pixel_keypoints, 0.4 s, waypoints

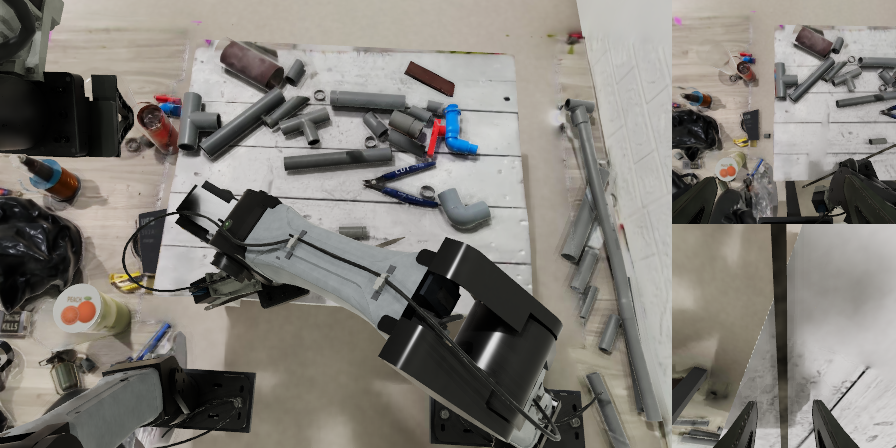R -77 77 707, 3 28 96, -33 -90 27, 40. L -250 -105 467, 6 -19 98, 100 4 -5, 92. Camera 721, -1 -29 -96

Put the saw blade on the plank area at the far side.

R441563526459613522447563521
